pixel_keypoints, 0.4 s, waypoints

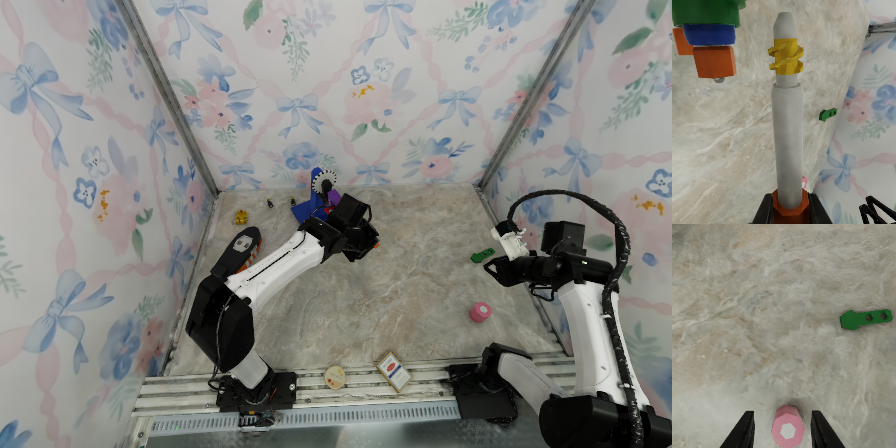R 419 111 737, -17 8 98, 95 -23 19, 33. L 102 52 773, 58 13 80, 61 -73 -32, 18. Camera 859, 1 -62 -78

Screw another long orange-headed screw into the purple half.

R696568500647566499666558501 L509516514536516514529528510
